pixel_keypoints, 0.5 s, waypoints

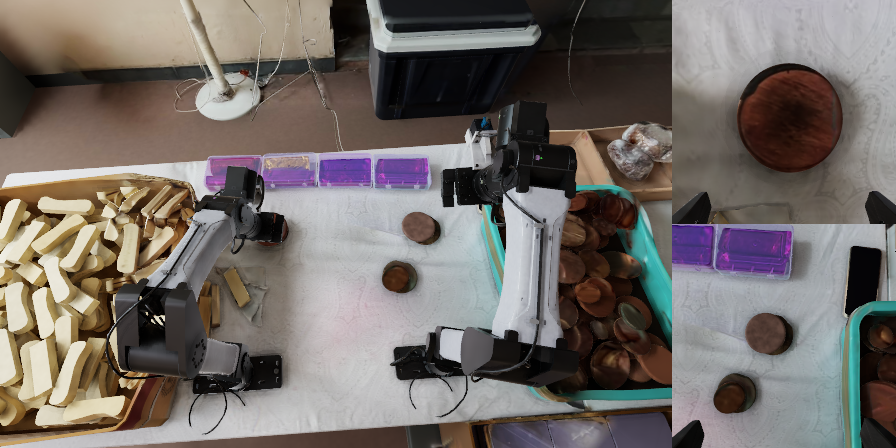R 259 -64 684, 0 3 100, 100 -5 0, 95. L -189 16 874, 6 16 99, 100 7 -7, 95. Camera 872, -2 -47 -88

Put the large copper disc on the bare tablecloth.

R660437500 L418510570452522561410516560
